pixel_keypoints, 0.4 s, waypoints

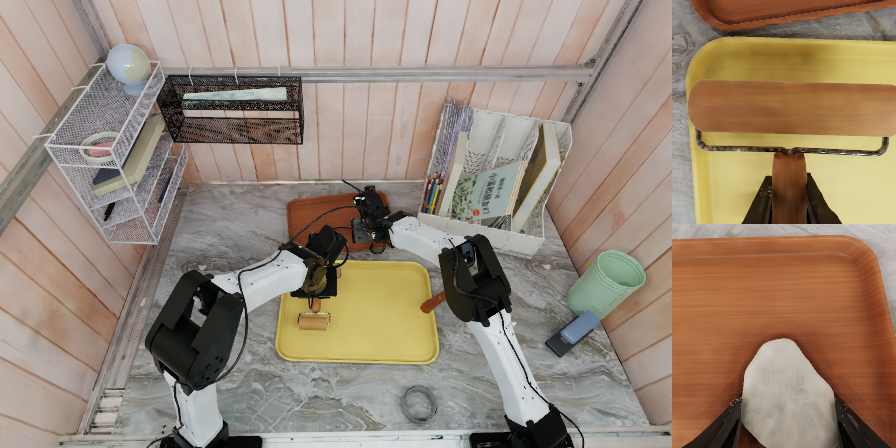R 93 13 1099, -7 -1 100, 99 -9 6, 64. L -47 156 928, 3 32 95, 100 -2 -2, 22. Camera 880, 0 -63 -78

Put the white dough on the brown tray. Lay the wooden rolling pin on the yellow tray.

R539508500525508502540506499 L479591529486605525478604524
